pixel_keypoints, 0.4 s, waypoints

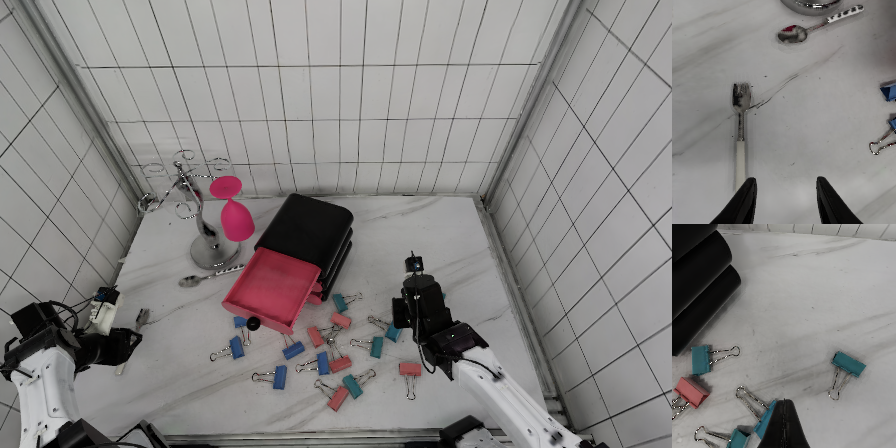R 164 167 846, -6 -16 98, 100 -9 5, 0. L -457 251 809, 14 11 98, 99 3 -14, 45. Camera 901, 0 -65 -76

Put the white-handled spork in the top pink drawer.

R585640500564610500575608500 L241690581289686572264683562
